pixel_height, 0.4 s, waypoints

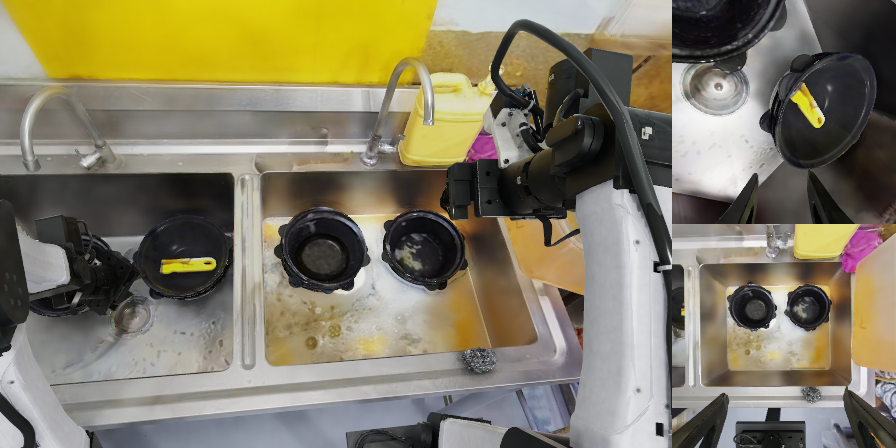R 240 438 323, -5 90 44, 99 1 10, 92. L -300 825 351, 25 89 39, 46 -46 76, 38. Camera 1000, 10 84 53, 99 -12 0

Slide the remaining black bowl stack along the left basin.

R481200563500500500500 L146290126501500496506
